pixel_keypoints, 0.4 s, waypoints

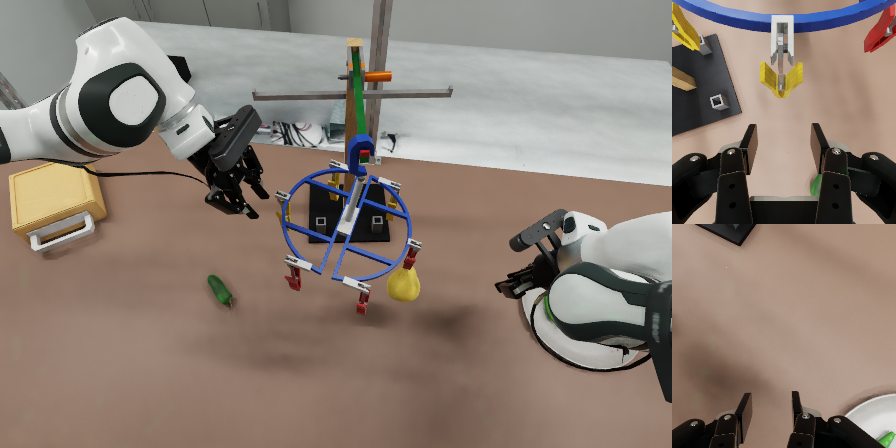R 360 123 763, -23 31 92, 84 -42 35, 37. L -151 -37 702, 44 62 65, -30 78 -55, 48. Camera 839, 0 -57 -82

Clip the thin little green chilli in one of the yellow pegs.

R738582528688598536709592519 L384403507416491506430452506
